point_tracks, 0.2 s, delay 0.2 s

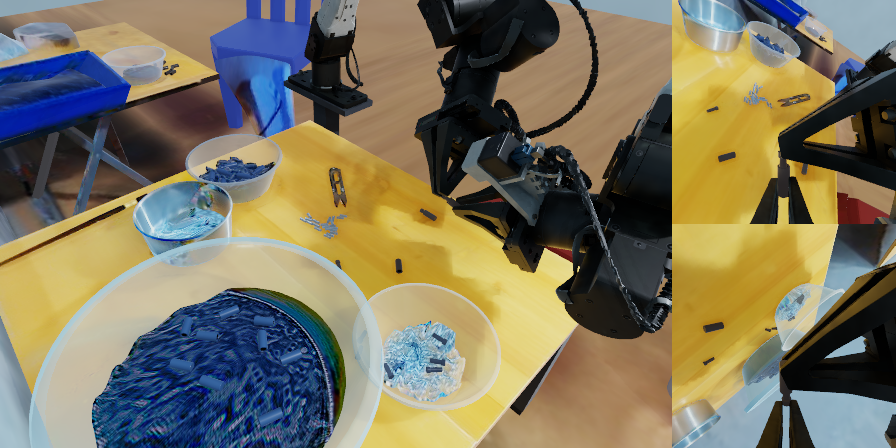R 125 -45 505, -32 92 -22, 43 -7 -90, 5. L 150 -19 504, -70 -14 70, 47 -83 29, 8. Camera 413, 1 -76 -65
0: (468.5, 97.7, 0.532)
1: (436.0, 187.3, 0.516)
2: (450.0, 184.0, 0.493)
10: (577.5, 222.0, 0.419)
11: (469.6, 197.9, 0.508)
12: (460.7, 217.4, 0.500)

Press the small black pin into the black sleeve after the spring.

0: (475.5, 103.2, 0.534)
1: (444.6, 192.3, 0.517)
2: (455.9, 189.9, 0.499)
10: (578.0, 221.5, 0.419)
11: (468.5, 199.9, 0.506)
12: (461.9, 214.0, 0.500)
